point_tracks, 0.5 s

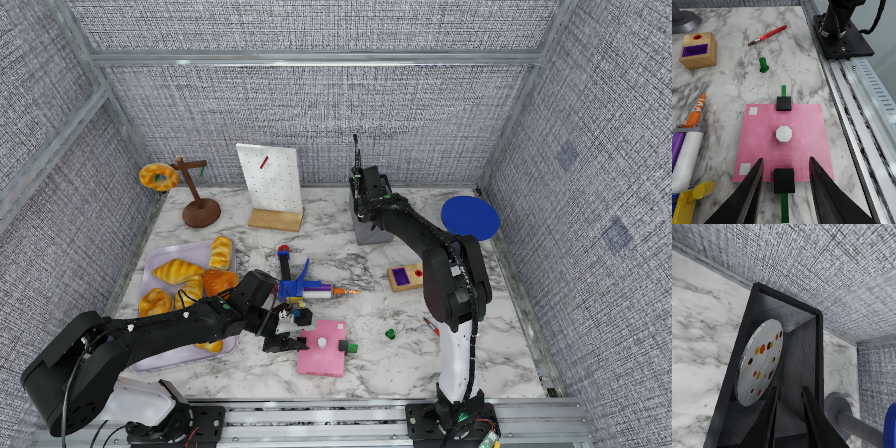R 116 -67 982, 14 -17 97, 86 -47 -21, 25. L -74 271 806, 76 45 46, -8 77 -63, 44. Camera 878, 0 -63 -78
0: (374.6, 206.0, 0.865)
1: (369.0, 204.8, 0.986)
2: (382.8, 197.3, 0.977)
10: (261.4, 321.7, 0.750)
11: (303.1, 351.2, 0.786)
12: (306.7, 324.8, 0.826)

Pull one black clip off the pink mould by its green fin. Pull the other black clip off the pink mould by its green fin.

0: (376.2, 201.5, 0.812)
1: (366.3, 203.5, 0.935)
2: (384.0, 192.9, 0.926)
10: (261.4, 321.8, 0.750)
11: (303.1, 351.2, 0.786)
12: (306.7, 324.8, 0.826)
